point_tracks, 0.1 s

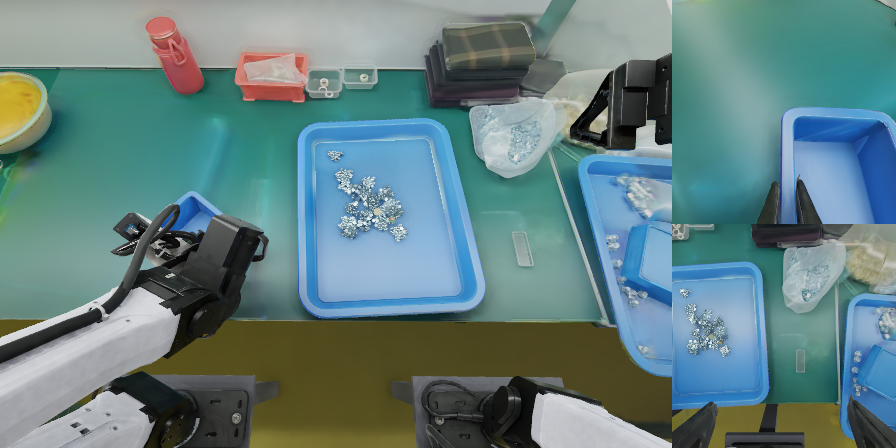R 283 -90 315, 1 -4 100, 100 1 -1, 92. L -258 44 542, -60 -27 75, 61 -76 22, 11. Camera 557, 0 -41 -91
0: (812.1, 79.5, 0.196)
1: (573.2, 128.8, 0.316)
2: (690.9, 130.0, 0.315)
10: (200.5, 279.8, 0.452)
11: (185.5, 243.5, 0.546)
12: (172.1, 257.9, 0.539)

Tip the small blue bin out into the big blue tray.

0: (812.3, 79.4, 0.195)
1: (573.3, 128.6, 0.316)
2: (691.0, 129.9, 0.315)
10: (198.9, 280.7, 0.454)
11: (179.6, 247.7, 0.544)
12: (170.7, 257.1, 0.539)
